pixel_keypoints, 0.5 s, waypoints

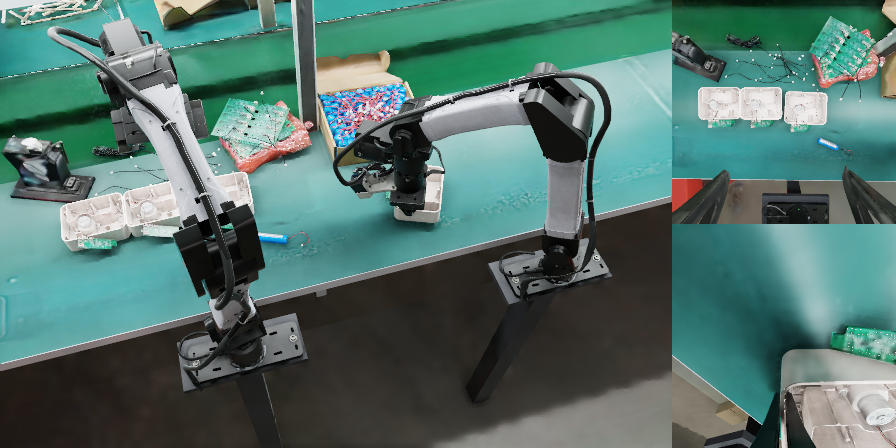R 148 -29 1191, 8 57 82, 17 -82 55, 3. L -279 -141 957, -13 17 98, 96 -21 16, 92. Camera 1004, 0 -57 -82

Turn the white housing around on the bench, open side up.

R573434486570495488567485486 L319333500
